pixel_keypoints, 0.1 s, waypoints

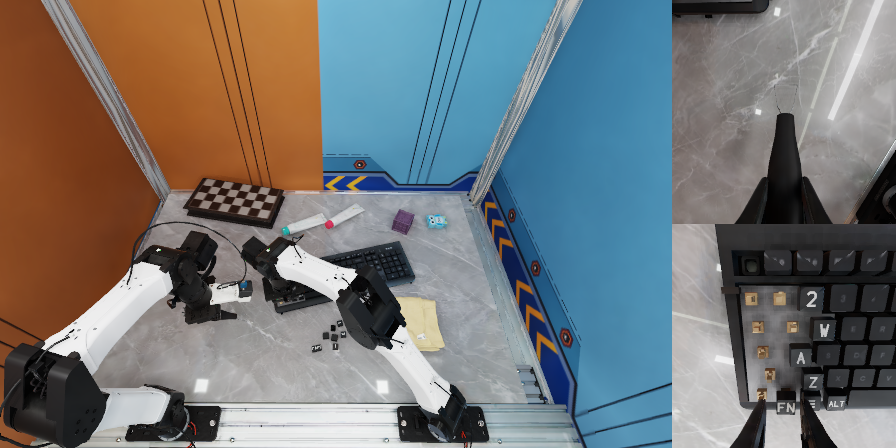R -141 203 922, -2 52 86, 97 -21 15, 26. L -295 218 801, 10 61 79, 24 75 -61, 23. Camera 885, 0 -64 -77

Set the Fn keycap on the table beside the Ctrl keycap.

R446581496445607497457602496 L359599501381638509381628491
